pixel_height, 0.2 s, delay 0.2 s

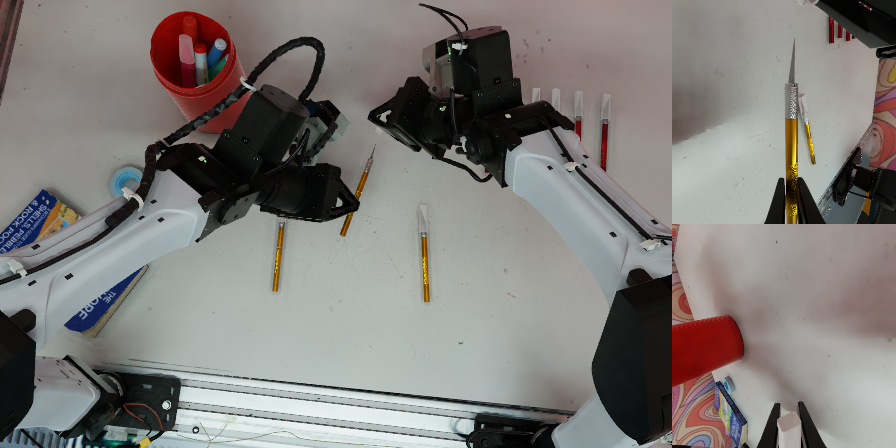R 64 671 273, -63 71 31, 66 71 -25, 11. L 18 666 150, 72 70 -4, 68 -71 -21, 7. Camera 746, 0 98 18, 100 0 0

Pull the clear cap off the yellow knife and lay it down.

R385105082506503498489 L345216071492502503493
